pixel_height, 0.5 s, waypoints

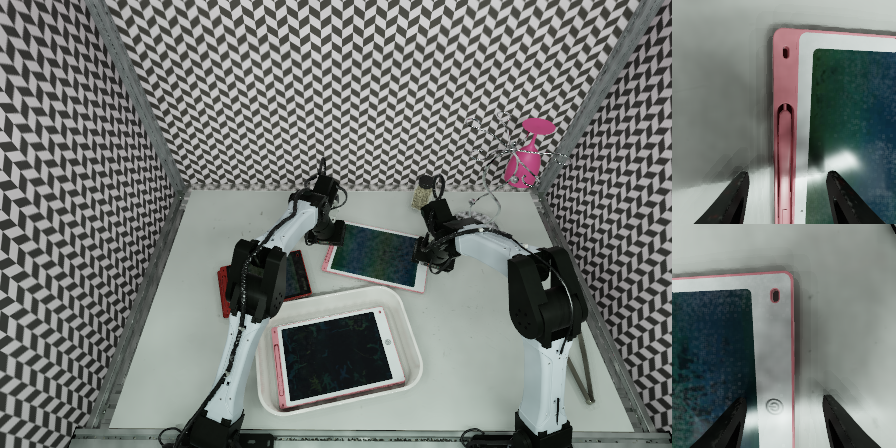R 250 864 574, -4 94 34, 96 13 -26, 54. L -11 862 640, 22 95 24, 96 -16 -25, 52. Camera 882, 0 77 63, 100 0 0

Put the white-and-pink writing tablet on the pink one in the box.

R423263006501500500501 L334244007502499500501
